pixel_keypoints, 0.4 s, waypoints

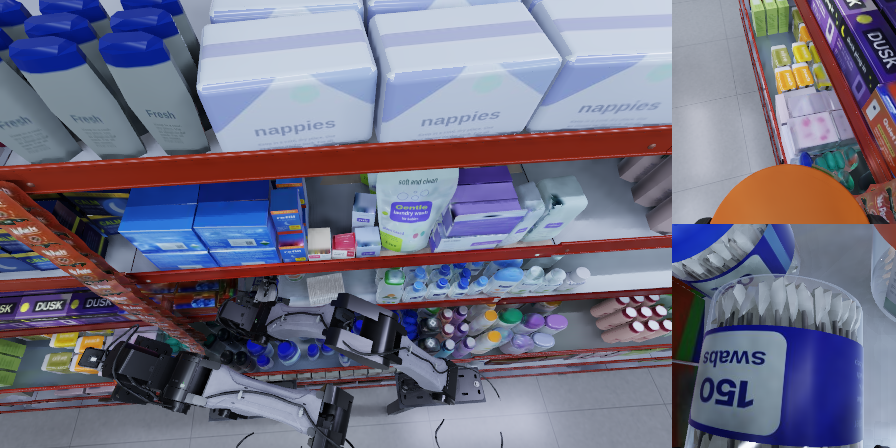R -203 204 984, -17 -19 97, 95 22 21, 87. L -423 294 727, -77 17 62, 19 -86 47, 68. Camera 980, -2 -51 -86

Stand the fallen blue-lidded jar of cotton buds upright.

R426634508409600506444610506 L321721500303683498286746502
